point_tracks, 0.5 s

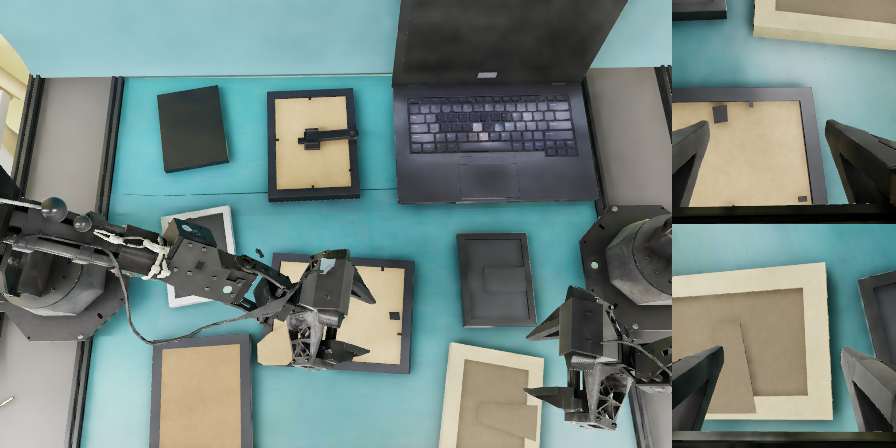R 261 184 665, -55 26 79, 21 -88 43, 65. L 43 139 697, 78 36 51, -15 90 -41, 65. Camera 830, 0 -29 -96
0: (624.6, 359.0, 0.570)
1: (532.0, 396.0, 0.646)
2: (534.5, 332.3, 0.683)
10: (295.4, 299.8, 0.636)
11: (362.8, 355.0, 0.679)
12: (370.3, 295.2, 0.714)

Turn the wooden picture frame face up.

0: (636.8, 402.1, 0.595)
1: (541.4, 425.2, 0.673)
2: (544.7, 361.4, 0.703)
10: (336.9, 331.3, 0.645)
11: (396.7, 382.7, 0.696)
12: (403.7, 322.5, 0.727)
